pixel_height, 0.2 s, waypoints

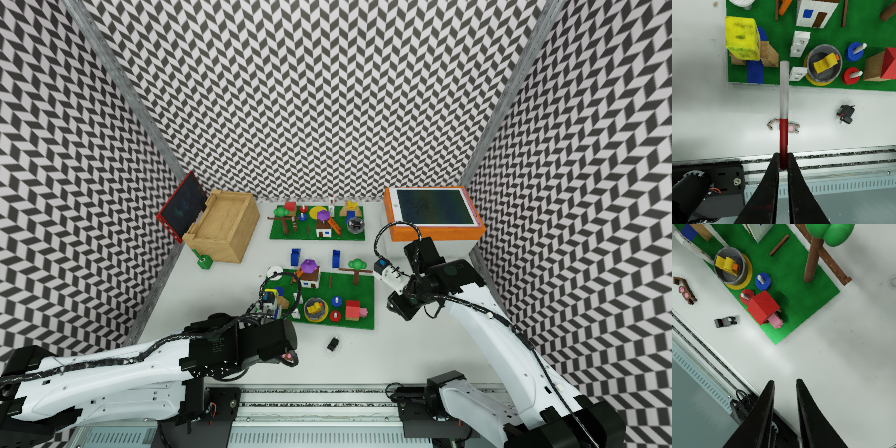R 146 642 253, -31 94 15, 71 12 70, 22. L -164 652 166, 7 93 36, 100 -5 -6, 7. Camera 795, -1 77 64, 100 1 0

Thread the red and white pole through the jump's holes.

R393304153500500500499 L280345123503500500493
